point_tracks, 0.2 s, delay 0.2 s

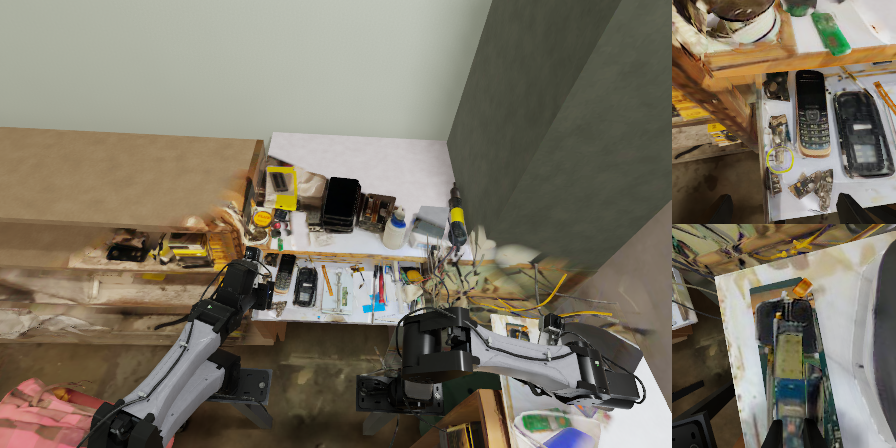R 412 301 816, 12 15 98, 94 31 -16, 14. L -205 155 972, 9 -13 99, 99 15 -7, 70. Camera 1029, 3 -56 -83
0: (550.4, 376.3, 0.698)
1: (517.9, 359.9, 0.819)
2: (534.0, 365.8, 0.813)
10: (241.1, 299.1, 0.854)
11: (273.9, 287.0, 0.969)
12: (240.0, 281.2, 0.975)

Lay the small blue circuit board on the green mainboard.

0: (548.2, 377.4, 0.709)
1: (520.0, 362.4, 0.829)
2: (529.3, 365.7, 0.825)
10: (241.0, 299.2, 0.854)
11: (273.8, 287.0, 0.969)
12: (239.9, 281.3, 0.976)
